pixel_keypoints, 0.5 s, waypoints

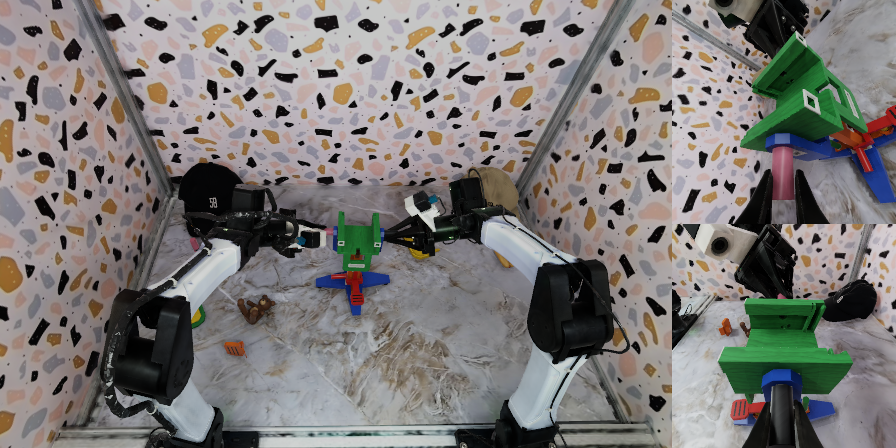R 129 26 841, -97 14 19, 2 -76 65, 13. L -35 17 831, 86 -2 50, -4 99 10, 15. Camera 867, 3 -65 -76

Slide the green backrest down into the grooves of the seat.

R609506500556522506555512495 L434513500484530500485493498
